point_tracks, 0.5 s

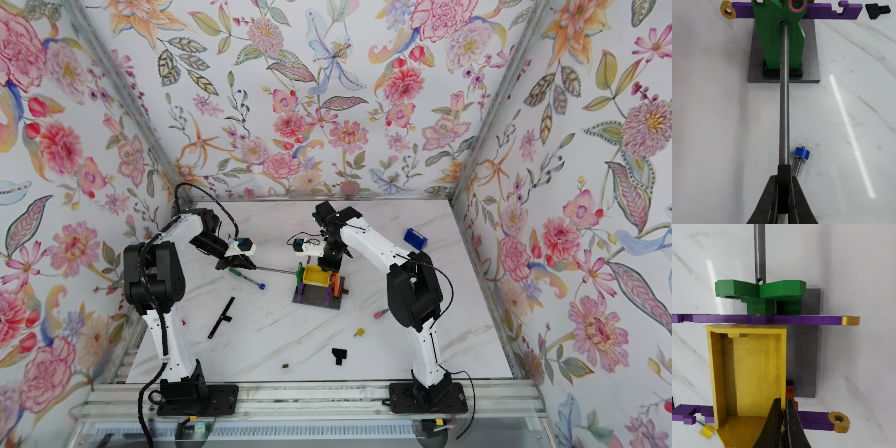R -34 137 892, -27 62 74, 17 -73 66, 3. L -282 135 925, 69 54 47, -17 76 -63, 9. Camera 901, 0 -64 -77
0: (335.2, 246.4, 0.803)
1: (324.3, 270.6, 0.885)
2: (325.8, 264.7, 0.900)
10: (216.6, 246.9, 0.868)
11: (247.9, 269.3, 0.916)
12: (251.0, 261.8, 0.934)

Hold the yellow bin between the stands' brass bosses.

0: (335.2, 246.4, 0.803)
1: (324.4, 270.3, 0.885)
2: (325.7, 265.0, 0.899)
10: (220.6, 247.2, 0.866)
11: (252.3, 268.4, 0.916)
12: (254.4, 263.1, 0.929)
